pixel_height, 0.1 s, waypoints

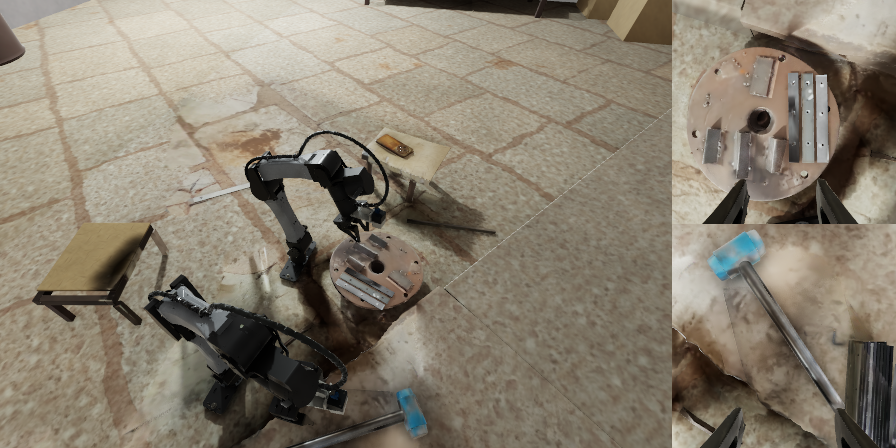R -45 739 171, 45 88 -14, -32 1 -95, 61. L 77 745 635, 42 88 -23, -56 5 -83, 47. Camera 1038, 0 74 67, 100 0 0

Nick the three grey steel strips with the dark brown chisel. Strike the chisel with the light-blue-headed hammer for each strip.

R336406284499495498499 L338257253513534501499
